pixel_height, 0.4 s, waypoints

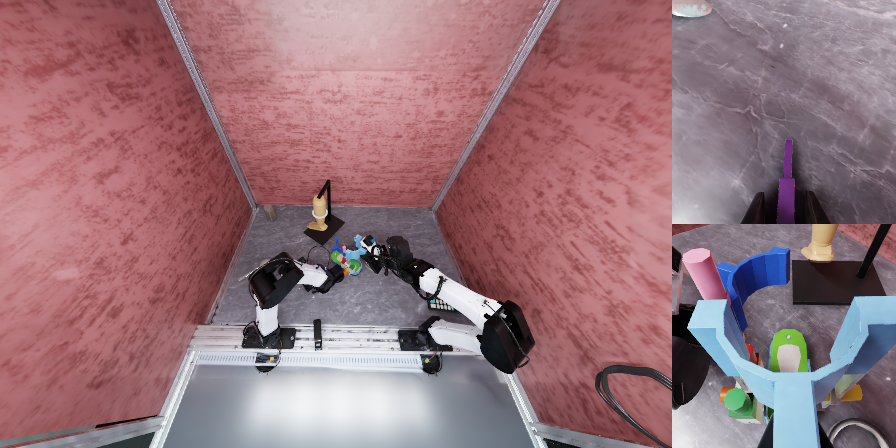R 126 695 410, -66 55 51, 60 -4 80, 14. L -139 856 399, -54 63 56, 72 0 69, 24. Camera 873, 1 77 64, 100 -1 0

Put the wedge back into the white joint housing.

R364256178500500500486 L305274017500500499501
